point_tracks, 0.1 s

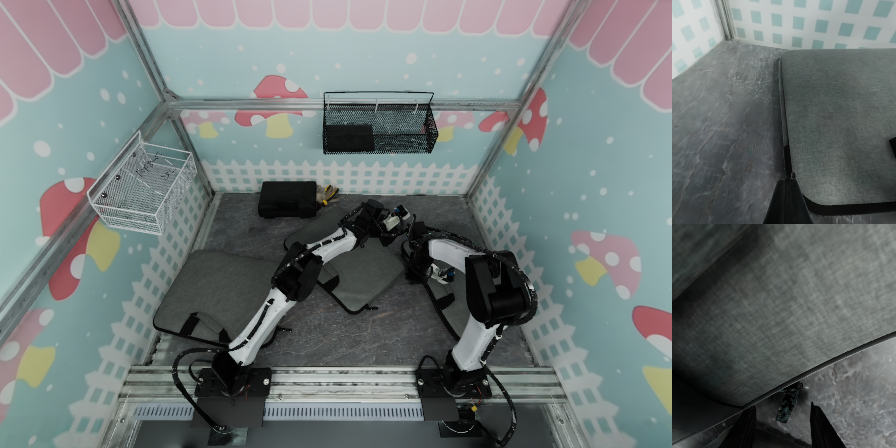R 269 186 975, 1 55 84, -28 80 -53, 33. L 238 28 1019, 86 7 51, 29 74 -60, 0. Camera 896, 2 -63 -78
0: (421.2, 262.4, 0.875)
1: (413.7, 270.5, 0.989)
2: (411.7, 284.1, 0.961)
10: (375.3, 229.7, 0.958)
11: (402.3, 233.8, 1.013)
12: (399.9, 229.7, 1.025)

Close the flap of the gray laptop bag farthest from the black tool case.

0: (420.9, 264.5, 0.880)
1: (413.6, 272.5, 0.994)
2: (411.6, 286.0, 0.966)
10: (375.3, 229.7, 0.958)
11: (402.2, 233.9, 1.014)
12: (399.9, 229.7, 1.026)
